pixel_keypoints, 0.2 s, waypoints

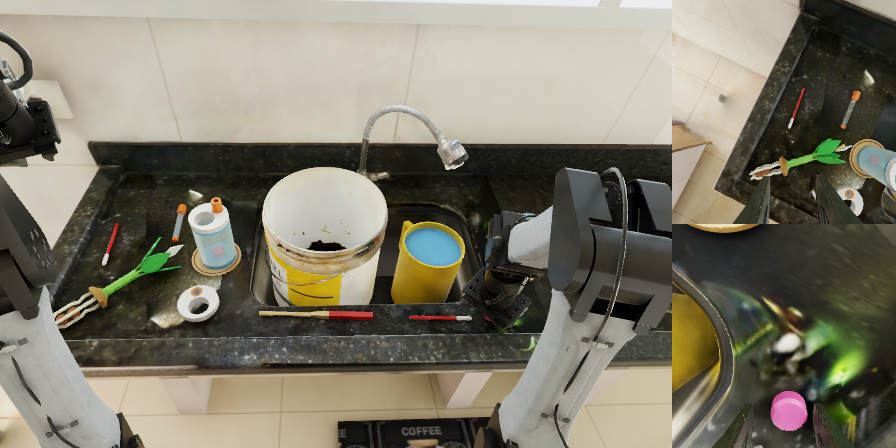R 299 174 809, 15 55 82, 67 56 -49, 44. L -465 -104 642, -26 30 92, 88 -31 35, 34. Camera 702, 4 -70 -71

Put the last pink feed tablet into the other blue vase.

R665594500642620497666647502 L166337500224393501181408499
